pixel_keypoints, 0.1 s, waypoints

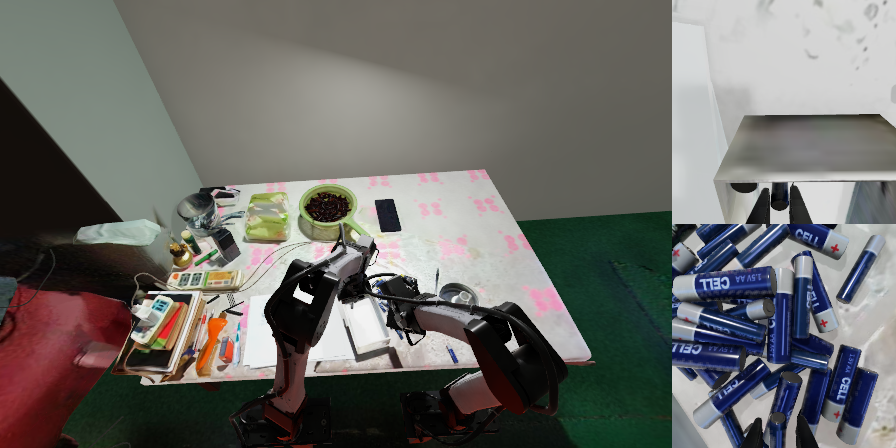R 201 289 893, 13 35 93, 97 16 -20, 18. L 50 235 919, 4 65 76, 97 -21 14, 10. Camera 904, -3 -65 -76

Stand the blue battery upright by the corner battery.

R570640500563643498570645502 L516584500523611501509616500
